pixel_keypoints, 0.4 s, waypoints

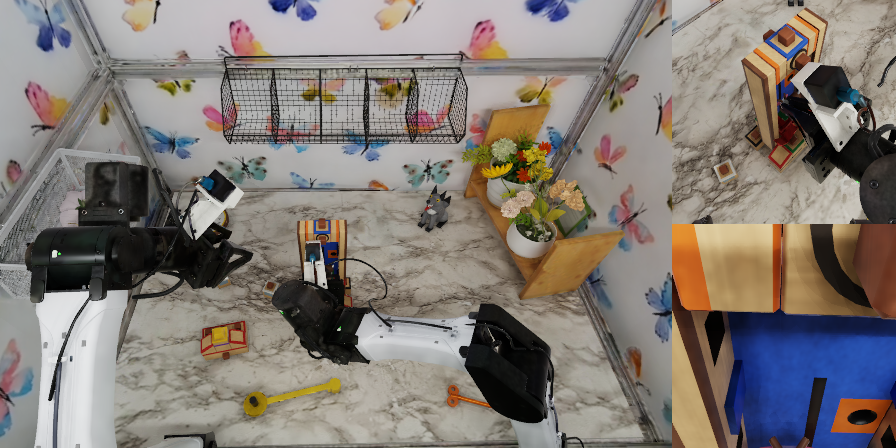R -37 90 828, -2 -55 84, 100 -4 0, 10. L -155 32 604, 55 0 84, 70 54 -46, 53. Camera 867, 0 -65 -76

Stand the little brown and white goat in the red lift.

R480630531475568526486567526 L327537502414553500384510503
